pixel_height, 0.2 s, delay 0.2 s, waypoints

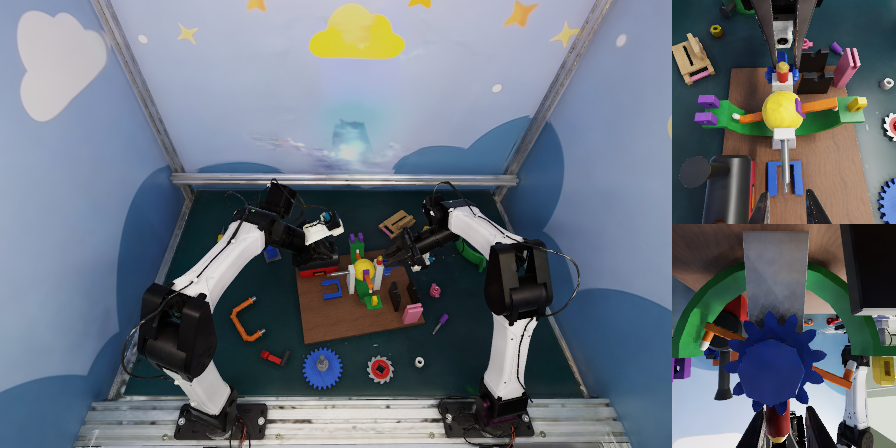R 150 738 489, -84 51 -18, 21 -1 -98, 26. L -12 675 465, 72 68 13, 17 0 -98, 23. Camera 879, 1 77 64, 100 -2 0

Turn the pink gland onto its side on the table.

R405255162549473503501 L327253204500500500501
